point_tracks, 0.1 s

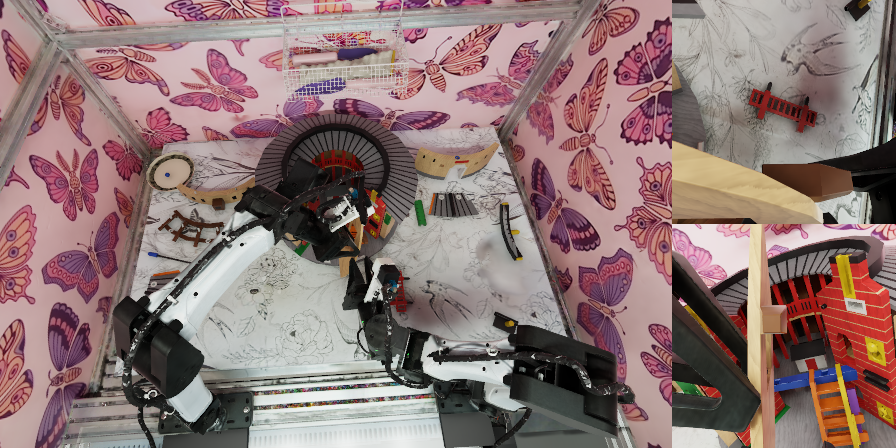R 51 84 720, -21 -83 51, 94 -2 35, 30. L 33 47 701, 70 36 62, 28 65 -70, 24. Camera 869, -1 -44 -90
0: (375.0, 318.0, 0.658)
1: (349.2, 264.0, 0.711)
2: (370.5, 262.6, 0.729)
10: (308.9, 226.0, 0.627)
11: (355.5, 254.2, 0.685)
12: (348.8, 239.4, 0.716)

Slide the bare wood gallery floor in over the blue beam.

0: (370.9, 313.5, 0.660)
1: (344.1, 260.3, 0.711)
2: (365.4, 258.4, 0.730)
10: (309.0, 226.0, 0.627)
11: (353.7, 250.0, 0.694)
12: (350.6, 243.2, 0.708)
